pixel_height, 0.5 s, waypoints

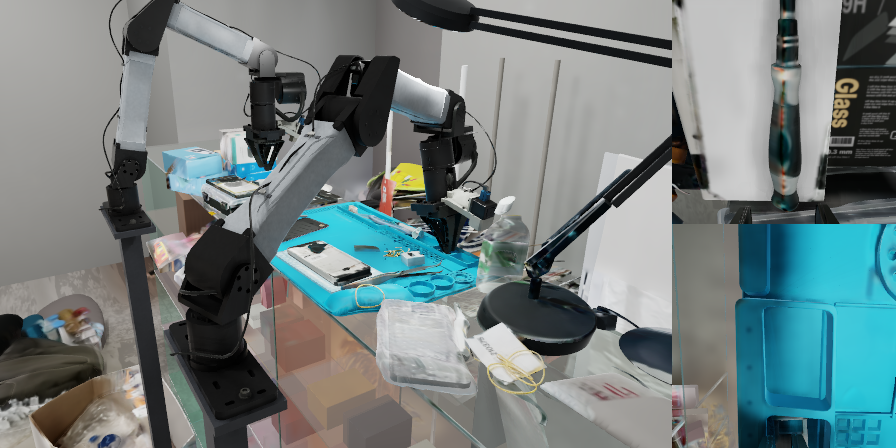R 204 356 857, 16 97 -18, -85 4 -53, 10. L -172 284 1194, -2 100 0, 54 1 -84, 33. Camera 371, 0 34 94, 100 0 0

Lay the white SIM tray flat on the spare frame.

R448243020500500500499 L265164088500500500499
